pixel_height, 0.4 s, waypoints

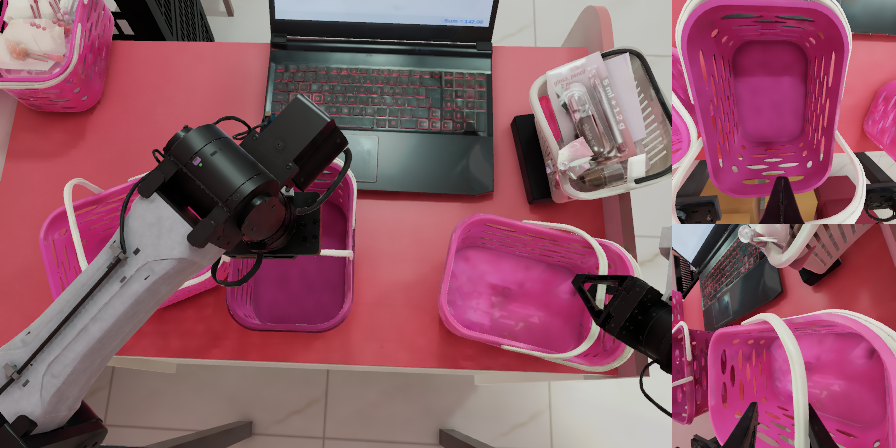R 280 689 116, -43 69 58, 72 65 -24, 33. L -78 638 168, 8 99 8, 100 -8 -3, 0. Camera 845, -3 96 28, 100 4 0

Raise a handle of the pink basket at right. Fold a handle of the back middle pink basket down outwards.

R576269204507500512499 L282287196493498507500
